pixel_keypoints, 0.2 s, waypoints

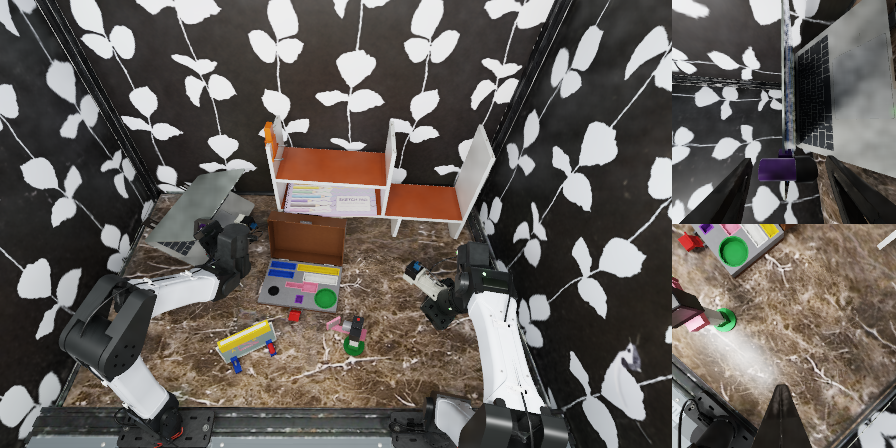R 210 201 790, -30 36 88, 71 -53 46, 0. L -350 21 898, -65 -45 61, 20 67 71, 77. Camera 882, 2 -65 -76

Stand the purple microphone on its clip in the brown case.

R619614500585630500590622500 L392545500381529503362491496
